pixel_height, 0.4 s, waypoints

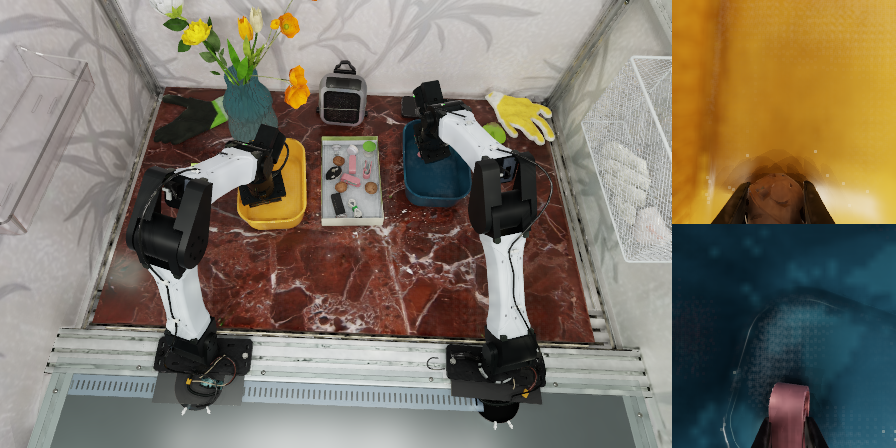R 251 864 663, 15 92 37, 29 32 -90, 19. L -172 870 515, -7 97 24, 97 0 26, 30. Camera 891, 1 89 45, 100 -1 0

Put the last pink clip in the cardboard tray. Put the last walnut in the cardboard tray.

R430132127494462492481 L260185104497500500470
